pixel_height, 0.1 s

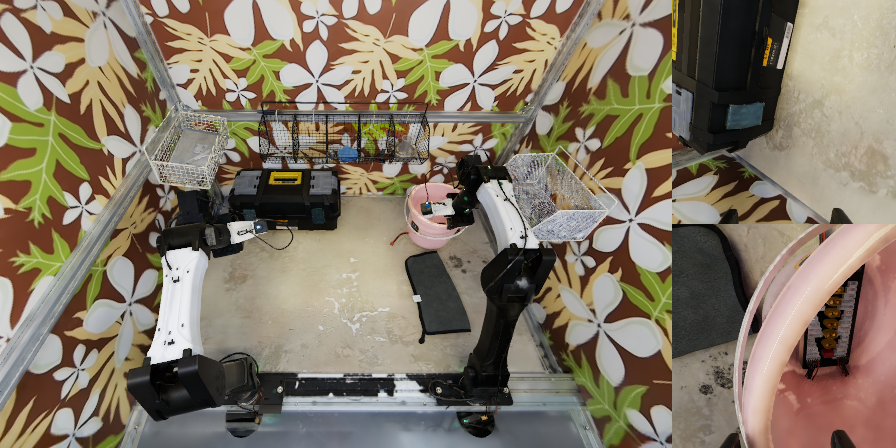R 369 685 564, 0 98 22, 2 -22 98, 40. L -269 605 453, 12 76 64, 21 61 -76, 44. Camera 882, 0 78 63, 100 0 0

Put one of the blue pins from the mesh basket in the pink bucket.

R460213244512519506499 L238234277500500500501
